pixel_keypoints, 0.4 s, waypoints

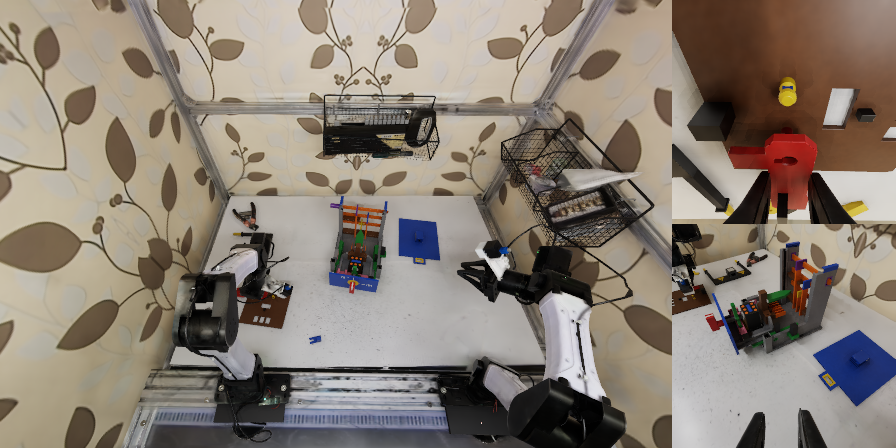R 340 120 734, -69 -17 70, 64 -60 49, 20. L -267 224 916, -25 59 77, -13 77 -63, 27. Camera 889, -1 -63 -78

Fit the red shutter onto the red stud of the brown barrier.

R679590500623578497632559503 L420577505419605514421598495
